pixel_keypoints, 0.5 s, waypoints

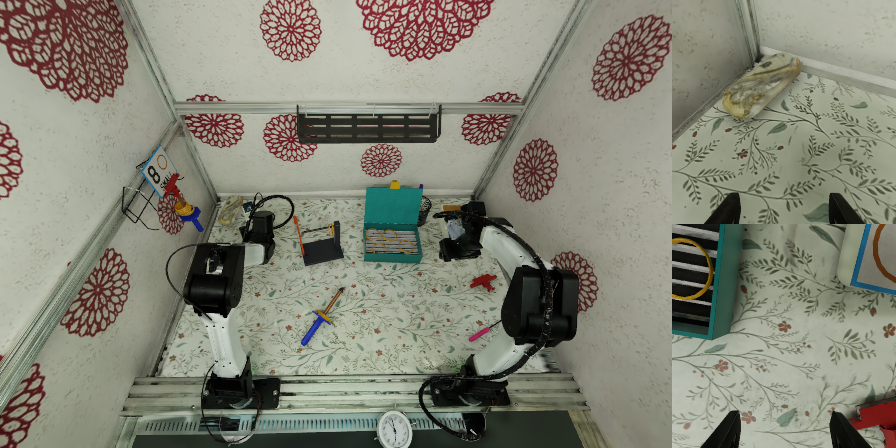R 377 100 915, -1 37 93, 99 -11 6, 54. L -304 9 1010, -48 -30 83, 86 -34 37, 52. Camera 885, 0 -64 -77

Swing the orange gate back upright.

R652542496624565489641558494 L437506494441495503425501512
